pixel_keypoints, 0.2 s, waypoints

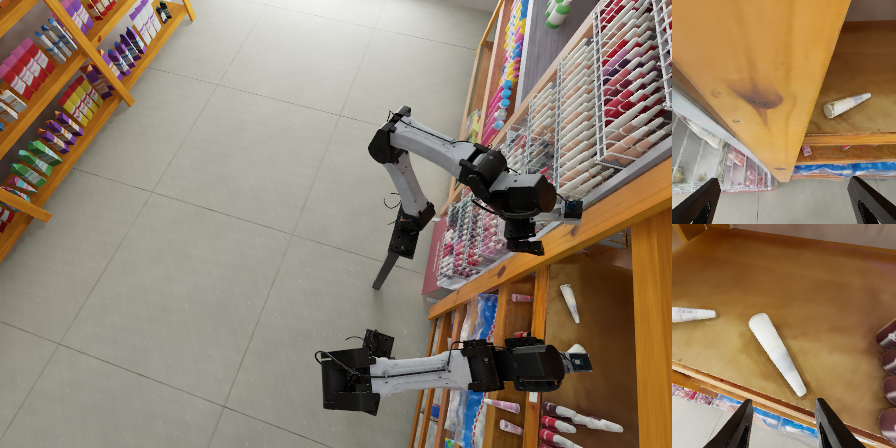R 461 304 711, 84 20 50, 2 92 -40, 46. L 479 23 762, 78 46 43, -31 88 -37, 95. Camera 1019, 0 -39 -92

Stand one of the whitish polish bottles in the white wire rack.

R679709499706685497713729501
